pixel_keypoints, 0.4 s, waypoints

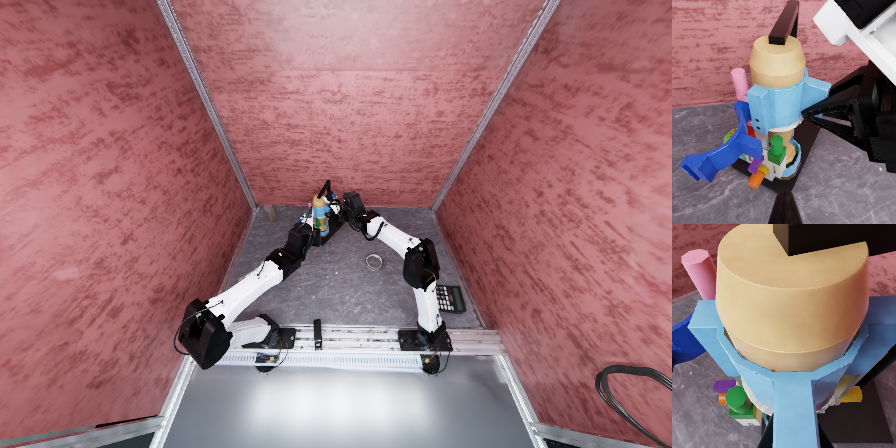R -38 -47 887, -70 -9 71, 60 -61 52, 14. L -96 11 779, 16 -48 86, 99 12 -12, 0. Camera 873, 1 -64 -77

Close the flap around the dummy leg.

R511489504491487508494484500 L467526509478504509474503508
